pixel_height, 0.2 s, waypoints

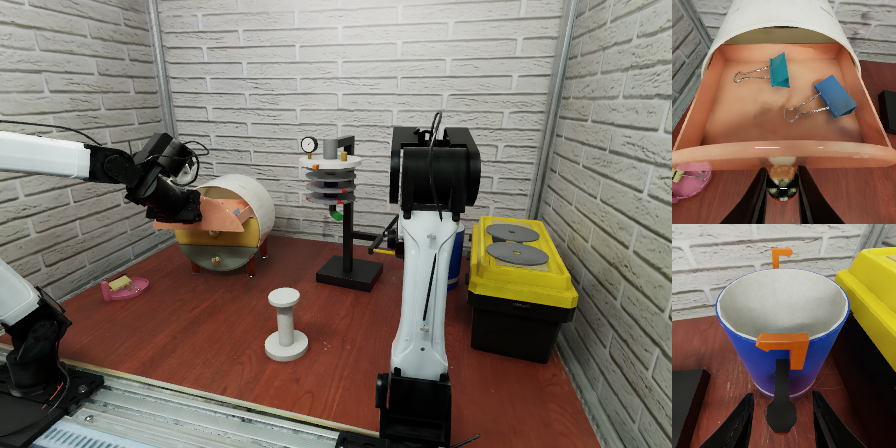R 219 336 793, 42 42 80, 89 0 -46, 45. L -327 251 783, 9 59 81, 99 0 -11, 24. Camera 462, 0 32 95, 100 0 0

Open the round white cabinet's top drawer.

R429250125499500500500 L187220210501500501490
